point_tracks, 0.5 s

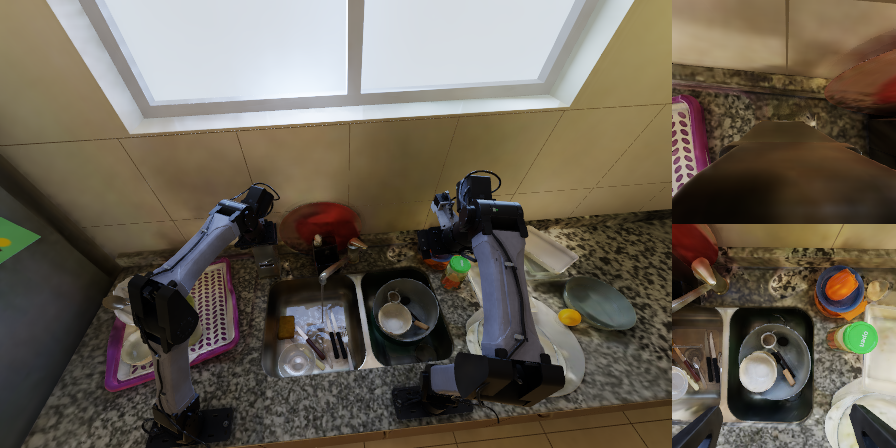R 263 59 675, -3 28 96, 99 -9 6, 92. L -239 55 849, -7 30 95, 98 -14 11, 64. Camera 839, -2 -69 -72
0: (460.8, 235.6, 0.561)
1: (416.9, 249.1, 0.672)
2: (459.2, 244.8, 0.679)
10: (253.7, 230.5, 0.735)
11: (275.5, 239.0, 0.854)
12: (249.0, 242.9, 0.845)

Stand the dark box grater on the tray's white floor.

0: (460.8, 235.6, 0.560)
1: (416.9, 249.1, 0.672)
2: (459.2, 244.8, 0.679)
10: (224.2, 228.1, 0.690)
11: (243.8, 238.9, 0.806)
12: (229.1, 241.4, 0.800)
